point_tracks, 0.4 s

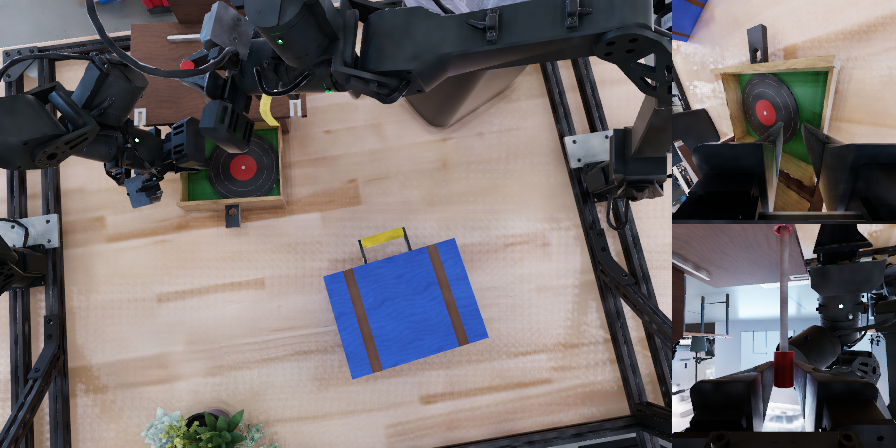R -169 -178 505, -92 -9 39, -17 97 -18, 17. L -218 -94 680, 54 10 83, -84 15 53, 22. Camera 697, 0 -18 -98
0: (280.0, 67.2, 0.458)
1: (195.2, 58.4, 0.508)
2: (188.0, 86.6, 0.502)
10: (126.0, 144.9, 0.580)
11: (189.3, 167.4, 0.691)
12: (207.1, 161.5, 0.669)

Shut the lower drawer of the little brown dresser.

0: (280.1, 67.0, 0.458)
1: (194.3, 61.9, 0.507)
2: (189.0, 82.8, 0.503)
10: (110.9, 139.2, 0.556)
11: (177.8, 164.2, 0.668)
12: (197.1, 157.4, 0.646)
